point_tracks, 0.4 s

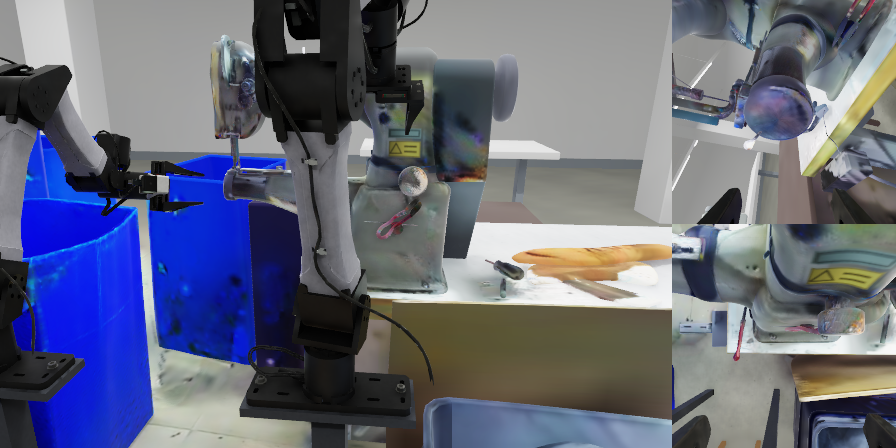R 66 -158 773, 6 70 71, 99 1 -10, 92. L -293 -74 1016, 99 4 15, -4 100 0, 55. Camera 391, 0 -96 -29
0: (376.6, 55.0, 0.688)
1: (342.2, 126.3, 0.779)
2: (412.0, 125.8, 0.768)
10: (137.8, 186.1, 0.999)
11: (196.6, 206.7, 1.016)
12: (198.0, 171.1, 1.017)

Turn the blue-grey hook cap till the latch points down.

10: (140.3, 184.4, 1.002)
11: (198.6, 204.3, 1.013)
12: (199.4, 169.2, 1.009)
